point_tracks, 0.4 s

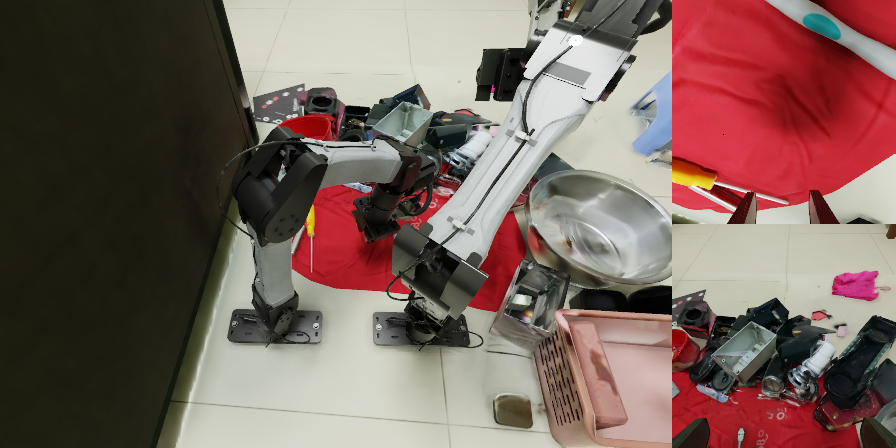R 276 -235 532, 4 -42 91, 100 2 -3, 92. L 71 26 786, -18 53 83, 43 80 -42, 33. Camera 730, -2 -59 -81
0: (552.3, 77.1, 0.424)
1: (474.8, 74.8, 0.534)
2: (547.1, 75.0, 0.531)
10: (381.2, 205.4, 0.687)
11: (371.8, 244.5, 0.775)
12: (361.2, 226.0, 0.797)

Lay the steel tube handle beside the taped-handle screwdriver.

0: (552.2, 77.1, 0.424)
1: (474.7, 74.8, 0.534)
2: (547.0, 75.0, 0.530)
10: (347.4, 196.9, 0.688)
11: (348.3, 236.6, 0.777)
12: (333.3, 221.5, 0.796)
